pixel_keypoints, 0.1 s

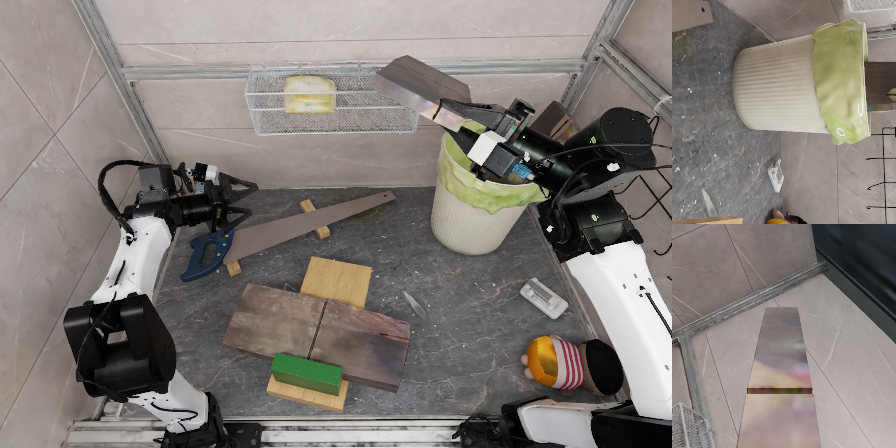R 147 -148 483, -88 -48 6, 37 -76 -53, 19. L -191 -51 794, 82 -19 53, 33 -60 -73, 80. Camera 876, -2 -64 -77

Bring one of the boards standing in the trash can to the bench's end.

R660431582575421566579404582 L372440437433397402435449409
